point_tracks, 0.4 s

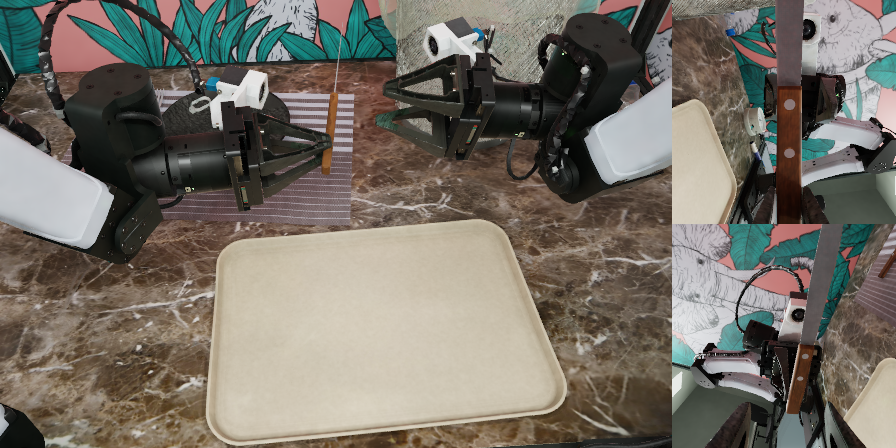R 58 -121 542, -100 -4 -3, -4 43 90, 46. L -18 -75 530, 98 -14 13, 5 -49 -87, 14. Camera 551, -1 -66 -75
0: (508.8, 111.2, 0.545)
1: (397.3, 84.4, 0.512)
2: (388.3, 125.2, 0.572)
10: (196.3, 163.9, 0.515)
11: (318.5, 138.5, 0.515)
12: (317.9, 159.6, 0.545)

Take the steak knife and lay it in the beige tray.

0: (505.8, 115.9, 0.550)
1: (394.9, 89.9, 0.518)
2: (386.8, 130.7, 0.577)
10: (195.0, 166.1, 0.512)
11: (316.8, 140.7, 0.520)
12: (316.6, 152.5, 0.537)
